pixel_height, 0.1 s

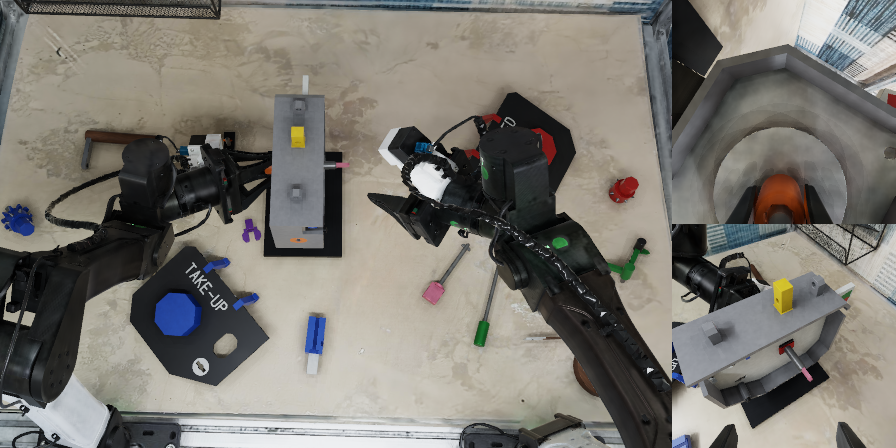R 74 749 294, -72 52 47, 53 -3 85, 57. L -89 872 362, 88 22 41, -3 -86 52, 24. Camera 1002, 1 95 30, 100 -1 0

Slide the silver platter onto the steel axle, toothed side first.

R391180254500500500501 L273169132499500499476
